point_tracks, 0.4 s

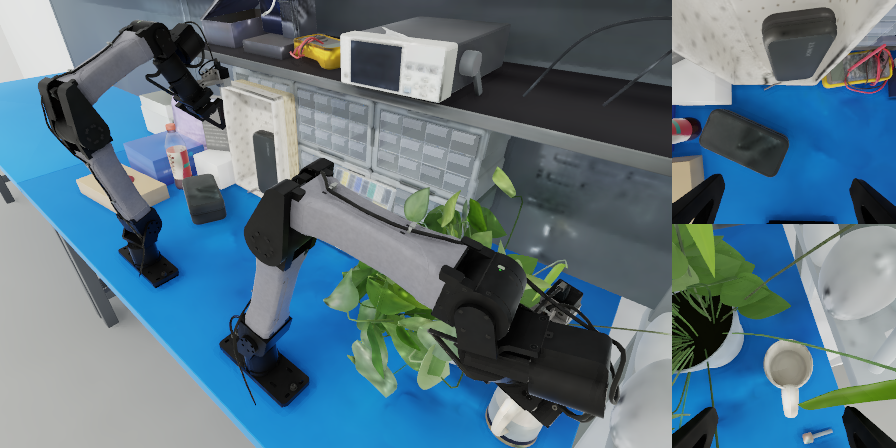R 255 192 522, 55 35 76, 58 49 -65, 92. L -333 -278 1019, 32 54 78, 73 39 -57, 92. Camera 663, 0 -82 -57
0: (503.0, 356.7, 0.431)
1: (487.9, 336.3, 0.558)
2: (561.6, 396.4, 0.485)
10: (183.2, 82.9, 0.926)
11: (223.2, 125.0, 0.987)
12: (200.5, 115.4, 1.051)

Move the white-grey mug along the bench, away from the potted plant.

0: (517.6, 369.8, 0.443)
1: (495.8, 347.6, 0.572)
2: (571.8, 403.9, 0.501)
